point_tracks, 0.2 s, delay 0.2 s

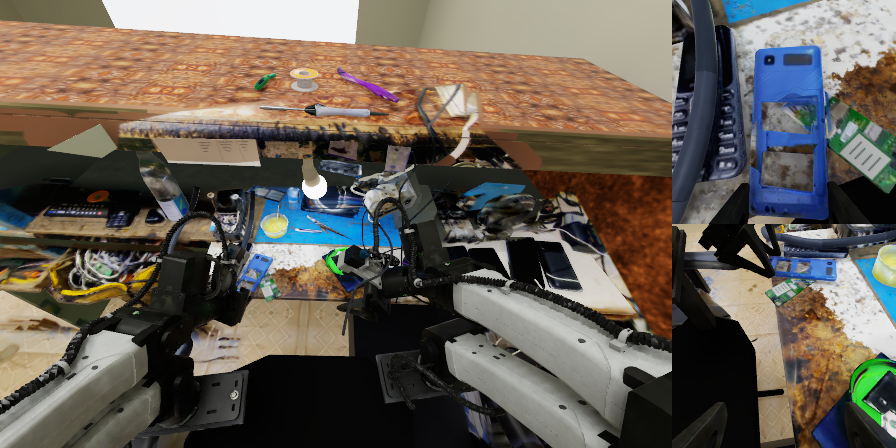R 20 138 533, -84 25 48, 16 -74 66, 78. L -216 153 569, 16 5 99, 94 29 -17, 49. Camera 553, 5 -66 -75
0: (400.7, 281.5, 0.476)
1: (342.5, 311.8, 0.501)
2: (348.6, 269.5, 0.565)
10: (203.6, 306.7, 0.451)
11: (253.4, 297.3, 0.563)
12: (226.4, 287.0, 0.575)

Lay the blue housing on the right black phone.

0: (400.7, 281.5, 0.476)
1: (342.4, 311.9, 0.501)
2: (348.6, 269.5, 0.566)
10: (195.5, 300.9, 0.422)
11: (245.9, 294.1, 0.535)
12: (224.4, 286.3, 0.545)
